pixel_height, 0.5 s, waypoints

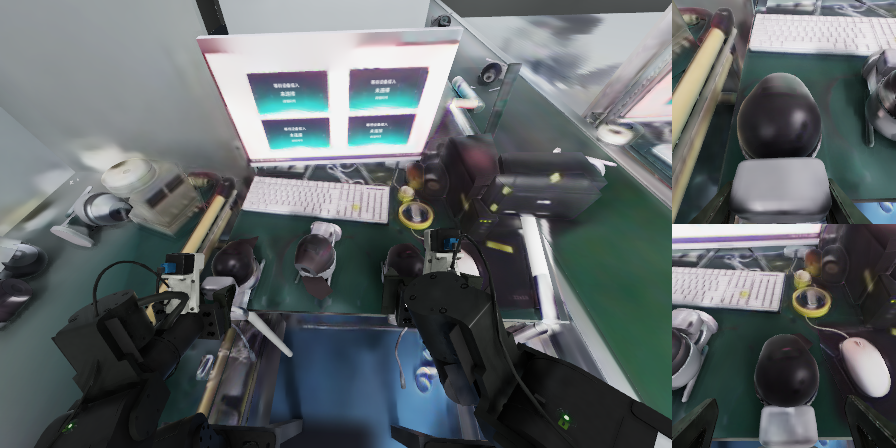R 130 372 179, 3 52 85, 100 0 -4, 92. L -243 428 180, 5 54 84, 100 0 -6, 59. Camera 521, -2 79 62, 100 3 0

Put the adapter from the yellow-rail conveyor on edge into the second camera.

R418274148500500500501 L219292083499499500459
